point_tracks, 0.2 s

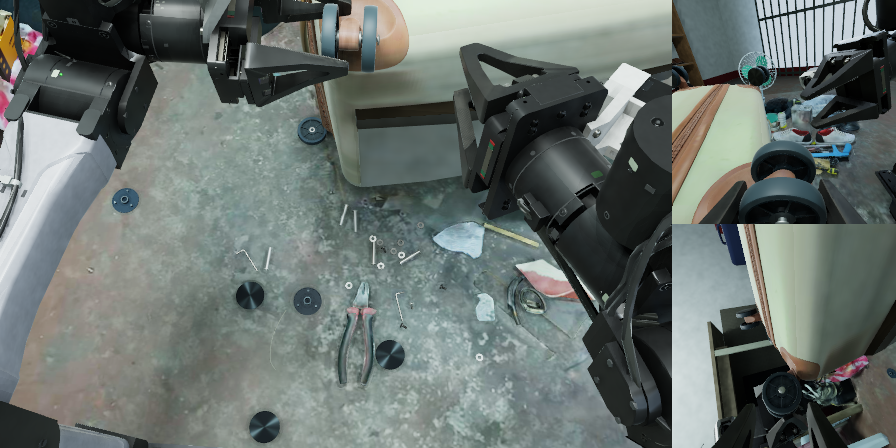R 103 -106 442, -39 -74 55, 2 60 80, 40. L -2 -148 468, 100 6 0, -6 97 -23, 52. Camera 913, 0 -34 -94
0: (572.1, 195.5, 0.375)
1: (481.4, 47.1, 0.418)
2: (467.6, 110.7, 0.465)
10: (181.3, 26.5, 0.468)
11: (330.4, 77.2, 0.459)
12: (336.0, -4.5, 0.476)

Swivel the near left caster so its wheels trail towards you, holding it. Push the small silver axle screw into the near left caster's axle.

0: (572.8, 193.7, 0.375)
1: (483.2, 44.4, 0.417)
2: (468.8, 108.6, 0.465)
10: (178.5, 25.2, 0.469)
11: (328.2, 71.0, 0.461)
12: (332.7, -3.1, 0.476)
